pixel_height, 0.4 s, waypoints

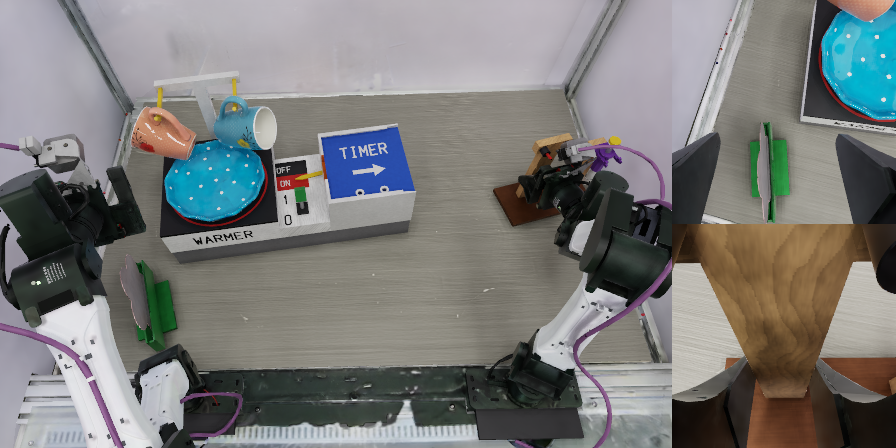R 398 860 623, -27 20 94, 96 3 27, 36. L -384 634 405, -24 50 83, 96 1 27, 87. Camera 938, -3 86 51, 100 3 0

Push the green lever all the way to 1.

R533176079501500500525 L103212304500500500501
